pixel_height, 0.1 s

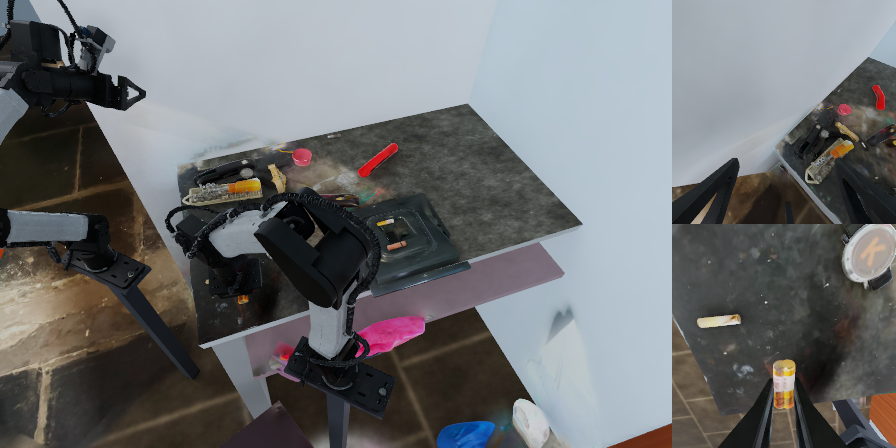R -205 765 438, -3 99 17, 98 0 18, 20. L -475 494 798, 37 54 75, 90 -2 -43, 94. Camera 806, 0 77 63, 100 0 0

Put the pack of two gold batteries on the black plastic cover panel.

R263269100501498500494 L124089313
